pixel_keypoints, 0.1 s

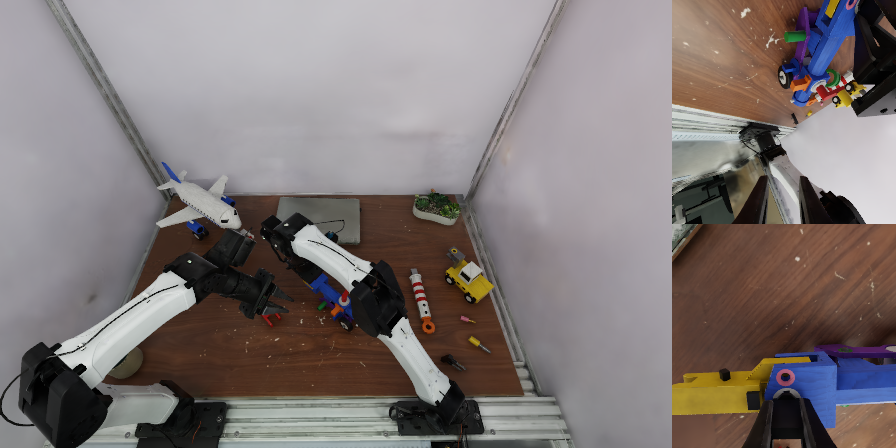R -69 143 916, 17 48 86, 71 54 -44, 20. L -118 187 747, 71 44 56, 43 -89 16, 24. Camera 896, 1 -63 -78

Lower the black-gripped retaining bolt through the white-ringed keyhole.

R465550500473570497480578503 L406593500455604501445634500
